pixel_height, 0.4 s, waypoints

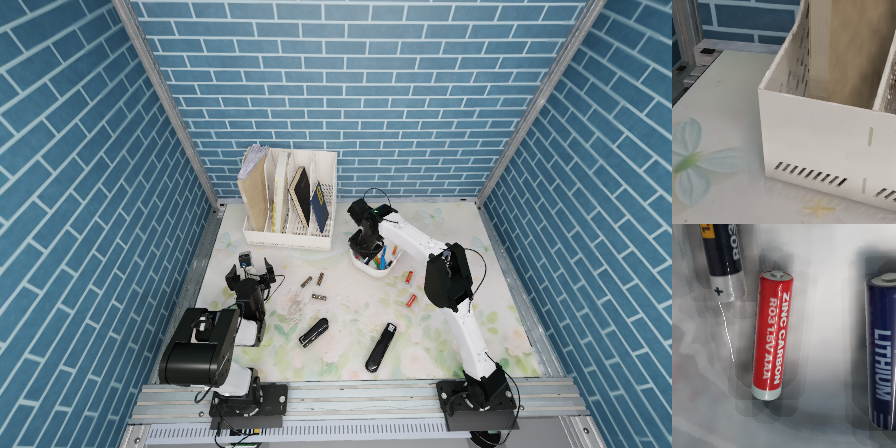R 91 826 537, -17 98 10, 74 19 -64, 15. L -265 769 462, -29 18 94, 96 3 29, 91. Camera 895, 1 77 64, 100 -1 0

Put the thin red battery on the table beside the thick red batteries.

R360252064507499504499 L250265126
